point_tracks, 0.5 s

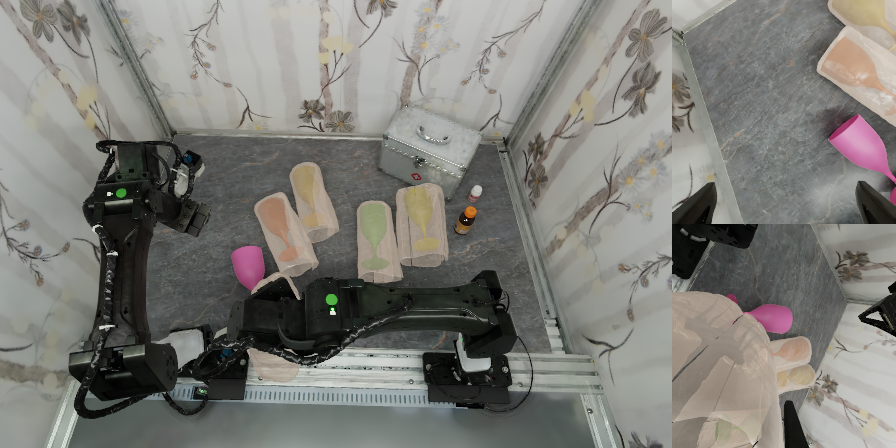R -125 135 683, -46 -8 88, -41 -87 -29, 5. L -321 -33 816, 4 0 100, 90 44 -4, 94. Camera 951, 1 -53 -85
0: (289.9, 319.8, 0.577)
1: (269.4, 305.1, 0.687)
2: (263.1, 293.9, 0.679)
10: (157.7, 205.5, 0.696)
11: (209.7, 220.1, 0.814)
12: (162.8, 196.7, 0.818)

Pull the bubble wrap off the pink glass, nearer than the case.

0: (287.6, 320.5, 0.578)
1: (267.2, 304.2, 0.688)
2: (262.1, 295.2, 0.682)
10: (157.6, 205.4, 0.696)
11: (209.6, 220.0, 0.814)
12: (162.8, 196.6, 0.819)
